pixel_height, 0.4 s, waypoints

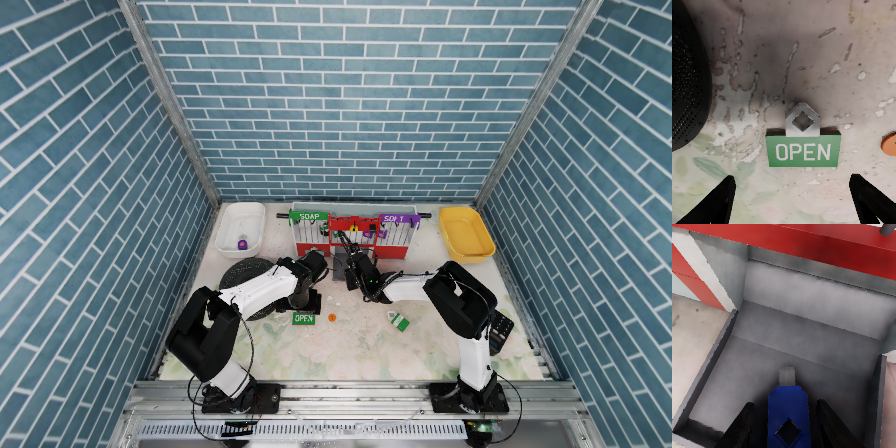R 68 873 515, -23 69 68, 95 1 31, 45. L -104 834 356, -4 100 7, 100 5 -4, 84. Camera 893, 1 77 64, 100 -1 0

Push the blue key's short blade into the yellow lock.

R353271019500500500456 L297296090530530506448
